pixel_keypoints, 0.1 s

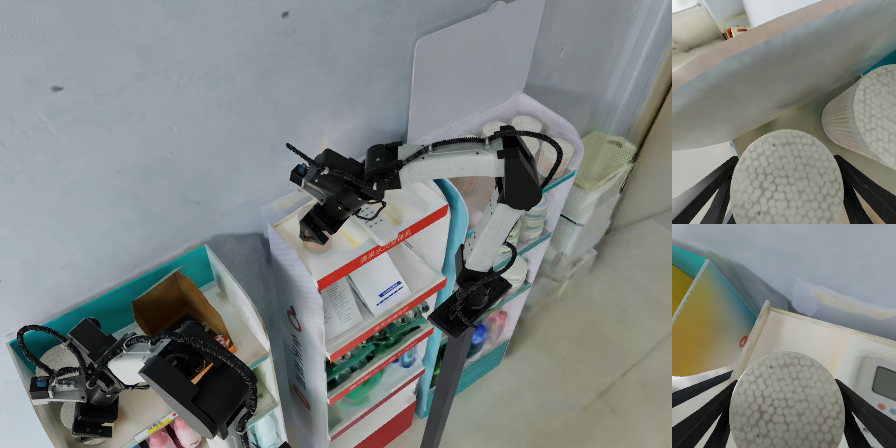R -42 -4 1238, -49 35 80, 52 -62 59, 91. L -469 351 1083, -58 61 54, -18 -74 65, 93. Camera 1097, 0 -68 -73

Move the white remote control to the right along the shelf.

R511458489466516487496466491 L275731492254733494248824490
